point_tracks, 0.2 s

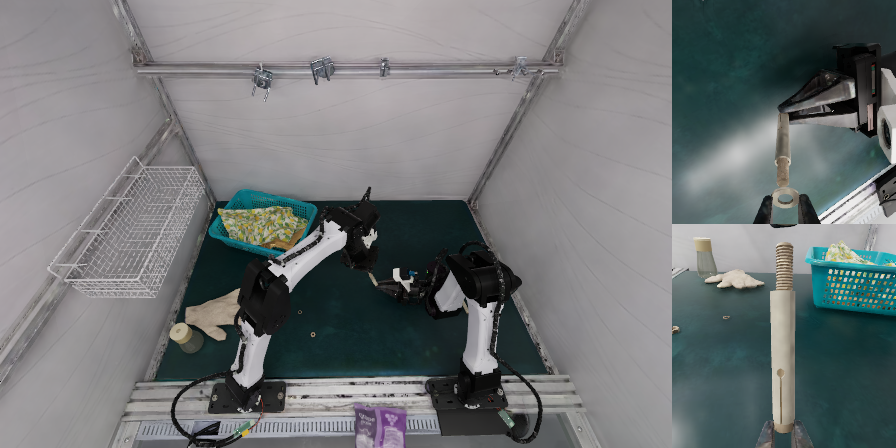R 145 205 909, -99 -5 16, 14 -79 60, 10. L 95 136 826, 37 60 71, 86 7 -50, 14. Camera 882, 1 -65 -76
0: (416.8, 288.8, 0.890)
1: (379.3, 289.9, 0.900)
2: (379.7, 281.5, 0.918)
10: (355.0, 247.8, 0.741)
11: (372.8, 269.9, 0.818)
12: (362.4, 268.2, 0.835)

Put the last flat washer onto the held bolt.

0: (416.8, 288.8, 0.890)
1: (379.4, 288.5, 0.903)
2: (379.6, 282.9, 0.915)
10: (355.0, 248.3, 0.744)
11: (370.1, 270.2, 0.825)
12: (364.0, 269.2, 0.835)
